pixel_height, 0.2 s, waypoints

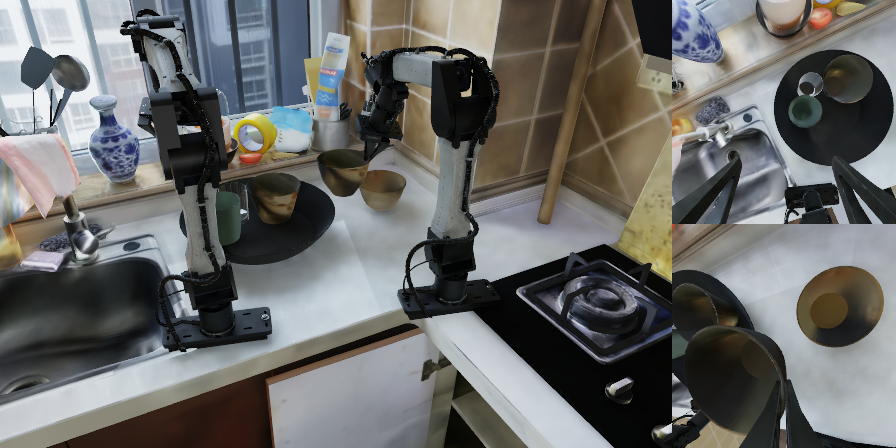R 76 523 1133, -27 94 18, 95 24 20, 5. L -317 414 1002, -7 90 42, 100 6 4, 92. Camera 898, 0 53 85, 100 0 0

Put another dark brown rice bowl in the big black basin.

R346160387500482505495 L180127504505498500502
